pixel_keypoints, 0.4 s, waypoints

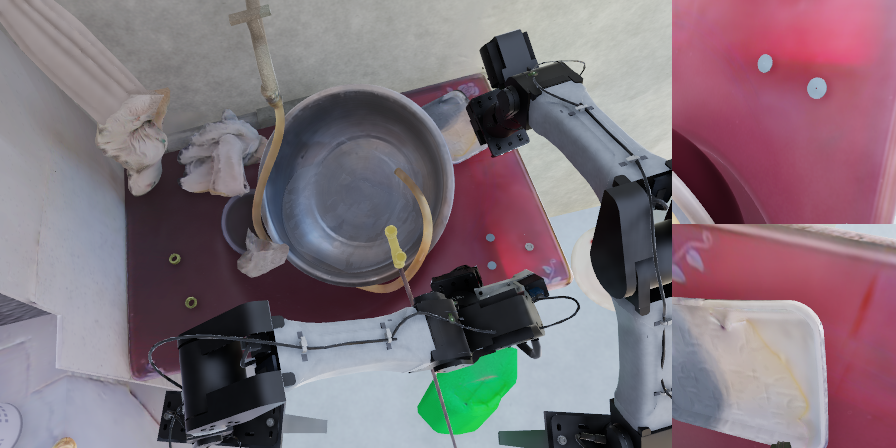R 263 -162 883, -2 5 100, 39 92 -4, 0. L 208 94 779, 30 -31 90, 39 90 18, 46. Camera 855, -14 -39 -91

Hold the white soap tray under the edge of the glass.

R668332497642348497646363498 L625643500637613499624563500
